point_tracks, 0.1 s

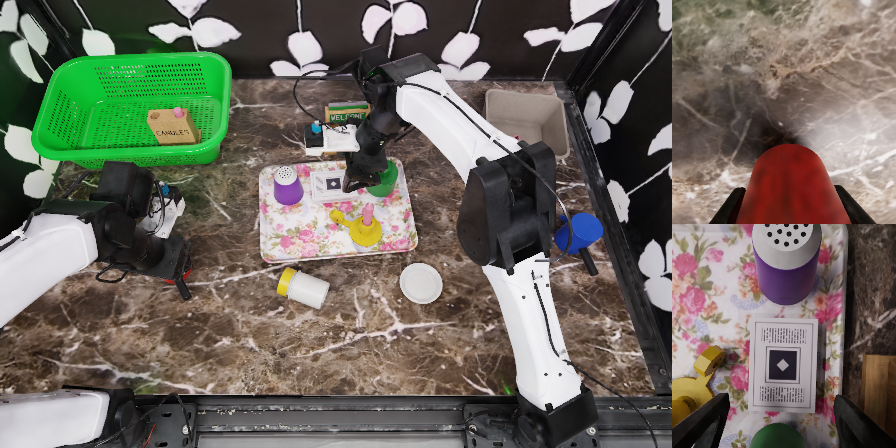R 18 -103 785, -43 46 78, -11 -88 46, 75. L -289 68 715, 3 28 96, 98 16 -8, 57. Camera 719, 1 -45 -89
0: (377.2, 130.1, 0.691)
1: (348.6, 191.0, 0.763)
2: (342.5, 150.2, 0.806)
10: (136.1, 247.1, 0.600)
11: (191.3, 266.6, 0.712)
12: (149.4, 259.0, 0.718)

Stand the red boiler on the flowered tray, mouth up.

0: (377.2, 130.2, 0.691)
1: (348.6, 191.0, 0.763)
2: (342.5, 150.4, 0.806)
10: (130.2, 245.3, 0.584)
11: (184.4, 264.3, 0.697)
12: (148.0, 257.7, 0.702)
